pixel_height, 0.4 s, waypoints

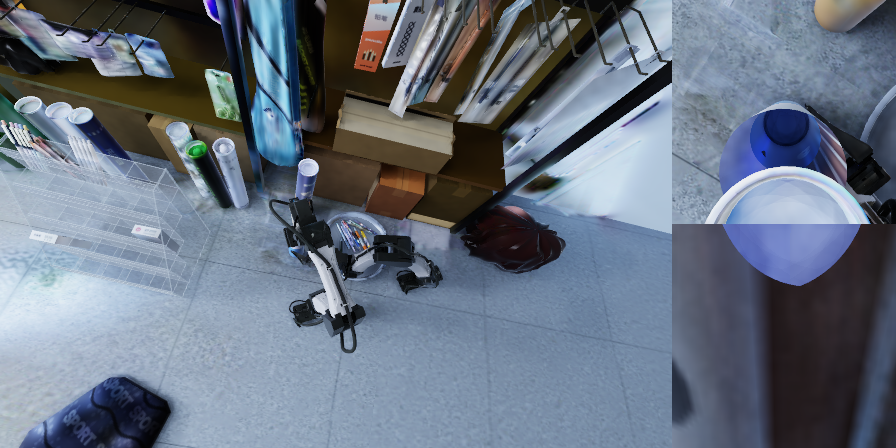R 0 1103 384, -88 7 48, 48 -3 88, 64. L 4 913 362, -15 91 38, 93 0 37, 66. Camera 1193, 13 91 40, 99 -14 0

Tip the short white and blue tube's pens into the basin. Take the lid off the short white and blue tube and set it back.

R298245090500500500481 L300234269497499499495
